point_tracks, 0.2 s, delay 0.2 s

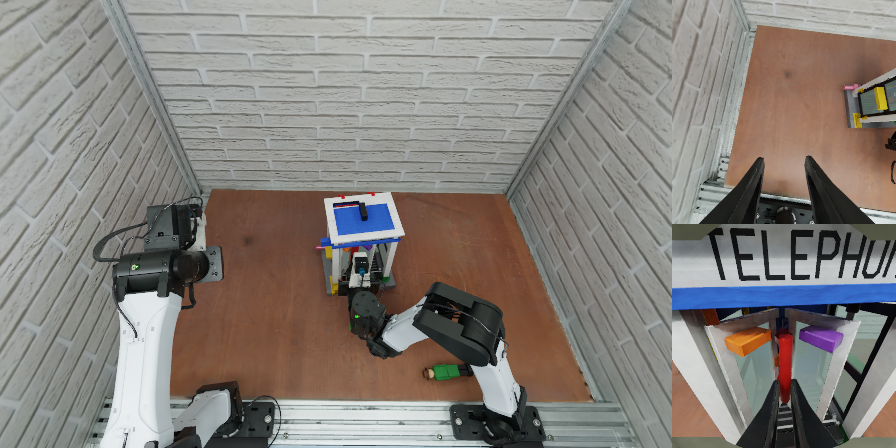R 53 98 890, -4 -78 62, 100 -1 5, 10. L -273 84 704, -8 8 99, 99 -10 9, 41. Camera 897, 1 -62 -78
0: (359.7, 301.8, 0.815)
1: (350.2, 260.4, 0.889)
2: (361.5, 260.2, 0.891)
10: (186.9, 266.5, 0.584)
11: (222.3, 262.2, 0.706)
12: (193.1, 265.2, 0.701)

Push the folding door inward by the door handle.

0: (355.3, 301.1, 0.828)
1: (348.6, 260.5, 0.902)
2: (355.9, 260.3, 0.903)
10: (186.9, 266.5, 0.584)
11: (222.3, 262.1, 0.706)
12: (193.1, 265.1, 0.701)
